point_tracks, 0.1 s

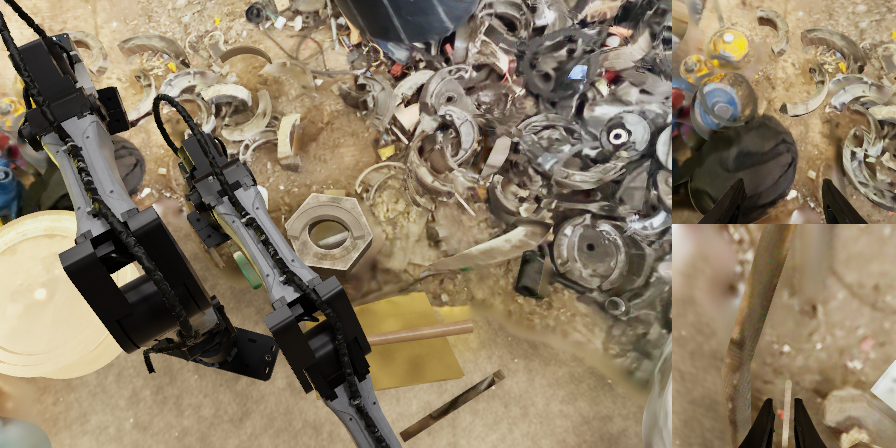R -199 11 982, -25 27 93, 79 -50 36, 17. L -371 -170 880, -24 -23 94, 94 -30 16, 56. Camera 928, 0 -38 -93
0: (226.1, 210.1, 0.870)
1: (211.7, 235.6, 0.975)
2: (230.0, 224.8, 0.988)
10: (82.2, 118.8, 0.767)
11: (121.1, 107.9, 0.886)
12: (71.8, 121.3, 0.874)

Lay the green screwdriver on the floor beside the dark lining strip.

0: (230.3, 194.9, 0.812)
1: (213.8, 224.2, 0.917)
2: (235.1, 211.9, 0.931)
10: (82.2, 118.8, 0.767)
11: (121.1, 107.9, 0.887)
12: (71.8, 121.3, 0.874)
